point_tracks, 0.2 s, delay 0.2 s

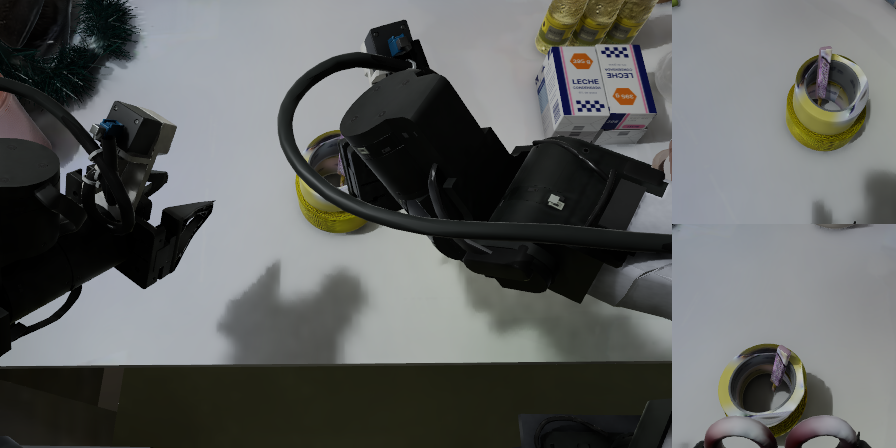R 44 -81 534, -23 -42 88, 95 -31 10, 60. L -151 -27 538, 49 -38 79, 82 51 -26, 53. Camera 699, -2 -41 -91
0: (429.8, 184.4, 0.428)
1: (342.7, 151.7, 0.530)
2: (421.2, 127.1, 0.538)
10: (73.0, 247.7, 0.443)
11: (208.3, 215.1, 0.528)
12: (151.9, 177.4, 0.547)

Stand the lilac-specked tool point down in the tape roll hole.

0: (408.2, 187.2, 0.424)
1: (344.8, 143.3, 0.526)
2: (384.1, 131.3, 0.530)
10: (16.6, 255.8, 0.408)
11: (180.4, 226.7, 0.485)
12: (120.6, 174.2, 0.507)
